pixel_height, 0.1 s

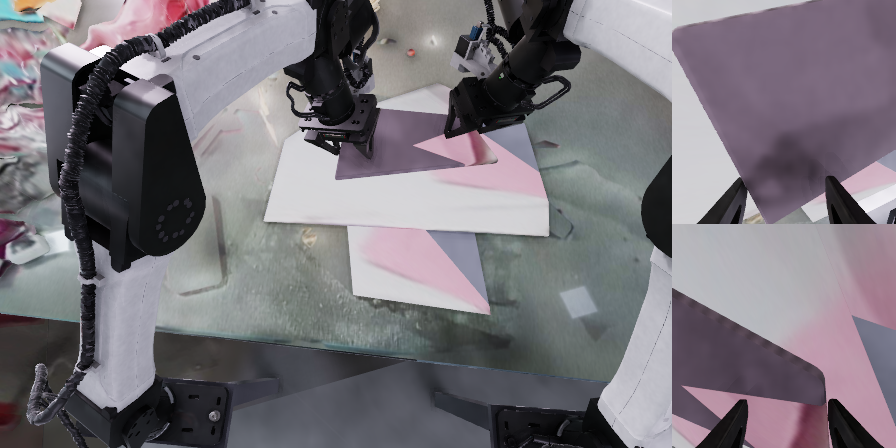R 188 492 363, -27 96 6, 93 24 28, 55. L 4 490 328, 26 96 -11, 90 -28 -32, 54. Camera 556, -4 93 38, 100 5 0

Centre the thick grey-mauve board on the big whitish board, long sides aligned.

R463150036486497504501 L357151037503499497501
